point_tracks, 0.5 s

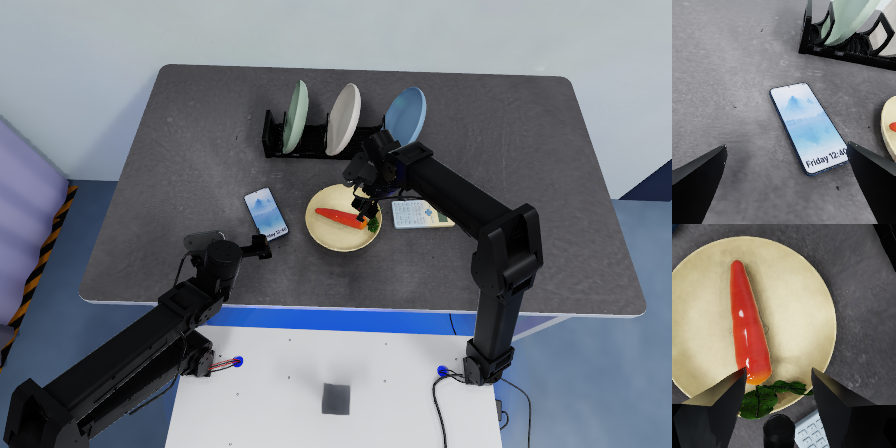R 72 -58 913, -28 25 93, 51 -78 36, 50. L -224 28 858, 1 -53 85, 98 -15 -11, 92. Camera 882, 1 -46 -89
0: (385.5, 183.4, 0.802)
1: (358.5, 211.4, 0.901)
2: (372.2, 189.8, 0.926)
10: (224.7, 269.3, 0.757)
11: (262.0, 232.7, 0.852)
12: (215.6, 239.5, 0.864)

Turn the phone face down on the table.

0: (415.0, 179.0, 0.788)
1: (379.9, 194.6, 0.894)
2: (401.2, 177.9, 0.912)
10: (258.6, 244.1, 0.788)
11: (282.2, 221.7, 0.907)
12: (238.0, 236.9, 0.898)
